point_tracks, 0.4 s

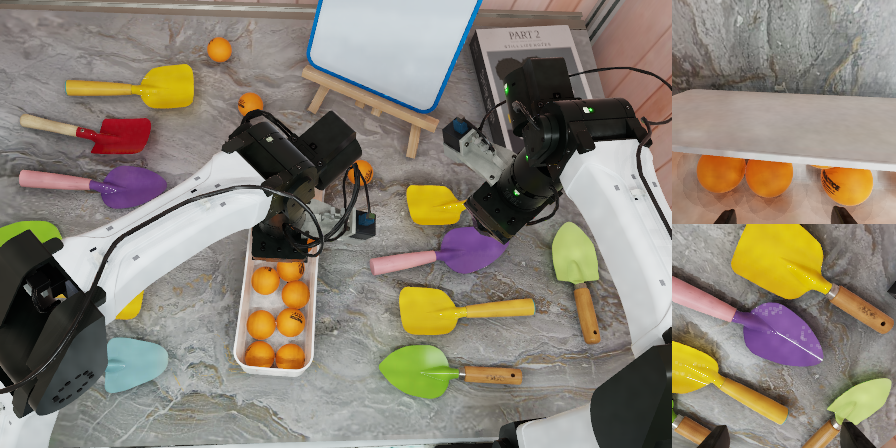R 207 -16 790, -7 28 96, 74 -63 24, 55. L -70 16 819, -5 28 96, -4 96 -28, 50. Camera 856, 9 -39 -92
0: (531.7, 178.7, 0.675)
1: (477.2, 230.5, 0.781)
2: (516.7, 193.6, 0.799)
10: (280.4, 208.7, 0.704)
11: (282.1, 261.6, 0.809)
12: (285.4, 211.2, 0.829)

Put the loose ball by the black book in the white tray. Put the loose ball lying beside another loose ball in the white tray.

0: (617.3, 159.6, 0.709)
1: (572.8, 221.4, 0.813)
2: (593.0, 174.2, 0.833)
10: (223.6, 127.7, 0.671)
11: (256.4, 178.4, 0.785)
12: (234.2, 131.4, 0.795)
